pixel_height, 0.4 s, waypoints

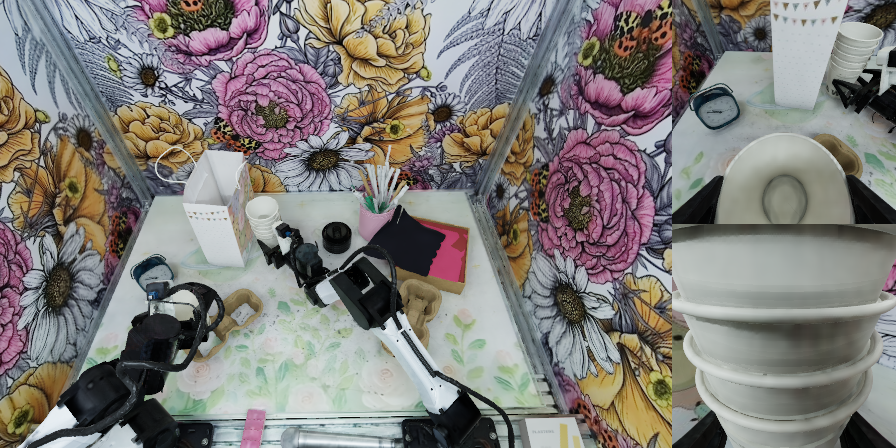R -192 827 651, -68 -4 73, 73 -1 68, 76. L -331 695 348, -10 44 89, 99 1 10, 86. Camera 896, 0 77 64, 100 0 0

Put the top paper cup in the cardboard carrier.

R272237063499500500498 L186315180499503498497
